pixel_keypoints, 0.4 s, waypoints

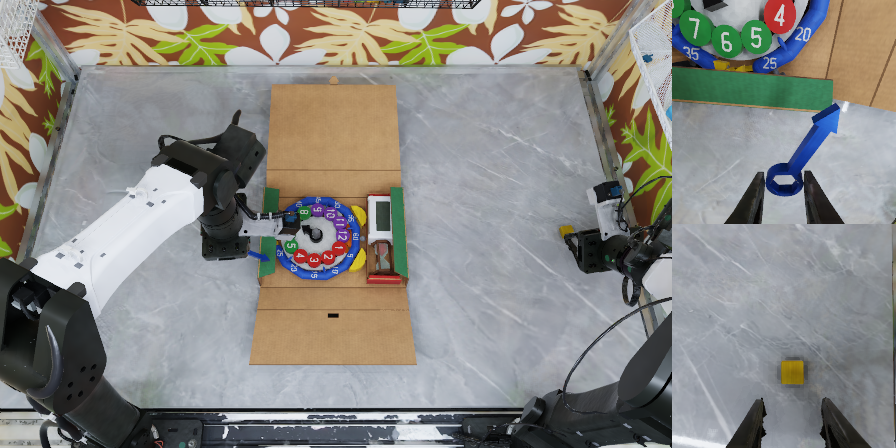R 440 24 876, -11 -23 97, 99 -16 7, 42. L -167 36 808, -1 40 92, 9 91 -40, 24. Camera 854, 0 -41 -91

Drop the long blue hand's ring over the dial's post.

R789549500727524500761515500 L458435520463497521468482509
